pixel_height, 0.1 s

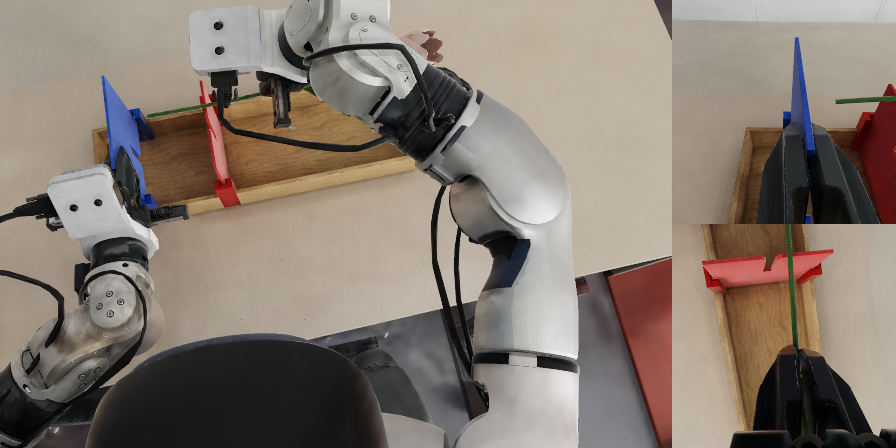R -66 521 296, -38 92 14, -8 -18 98, 2. L -218 551 235, -21 24 95, 98 0 21, 3. Camera 682, 0 96 29, 100 0 0

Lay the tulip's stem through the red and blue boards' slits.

R262090158498494499498 L118157132500500500497
